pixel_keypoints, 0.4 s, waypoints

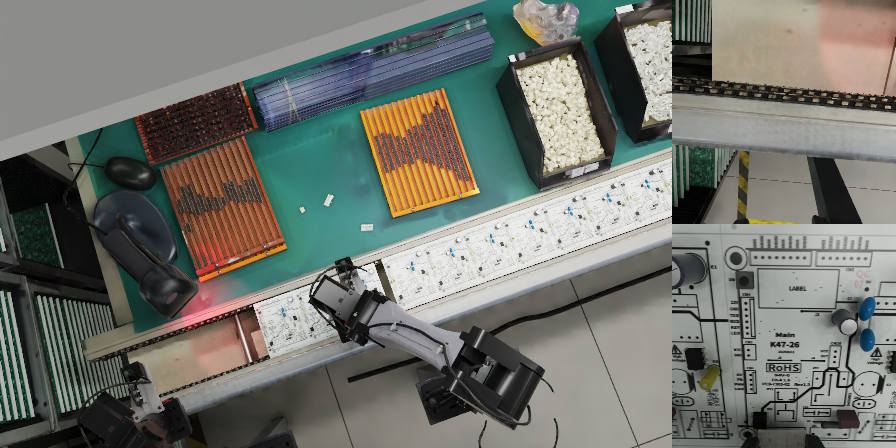R 47 182 1313, -2 13 99, 94 -33 6, 23. L -301 340 1191, -7 4 100, 91 -41 8, 30. Camera 1337, 0 -19 -98

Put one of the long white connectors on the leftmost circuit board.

R528639464515642468533632467 L318814500345776500317796500
